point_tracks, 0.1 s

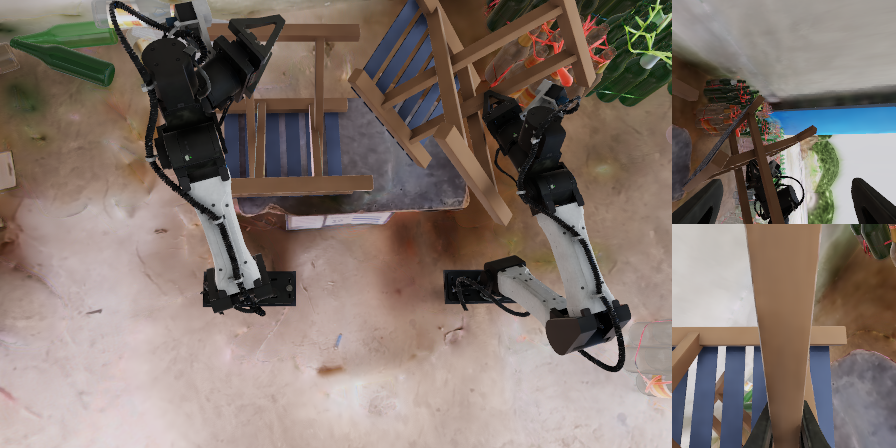R 305 -245 1089, -23 -77 59, 52 42 74, 18. L -98 -273 823, 66 -67 35, 30 -19 -93, 90. Camera 1290, 9 -20 -98
0: (517.7, 140.6, 1.018)
1: (488.4, 93.2, 1.075)
2: (494.5, 104.5, 1.103)
10: (210.0, 86.6, 0.781)
11: (277.3, 19.9, 0.772)
12: (263.1, 57.3, 0.875)

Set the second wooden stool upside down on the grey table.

0: (517.7, 132.2, 1.030)
1: (491.3, 92.4, 1.103)
2: (496.2, 97.9, 1.115)
10: (211.6, 93.9, 0.777)
11: (279.9, 27.4, 0.768)
12: (267.2, 65.8, 0.871)
